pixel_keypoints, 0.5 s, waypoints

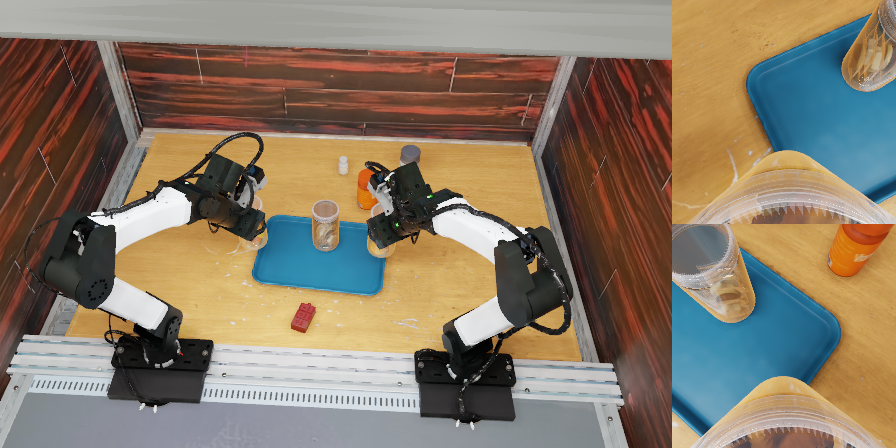R 106 11 1282, -31 16 94, 85 -39 35, 65. L -190 -5 1299, 32 17 93, 84 41 -37, 64. Camera 1093, 1 -68 -73

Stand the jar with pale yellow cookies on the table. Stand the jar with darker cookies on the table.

R610512499572533505603517497 L361498513402523515373505510
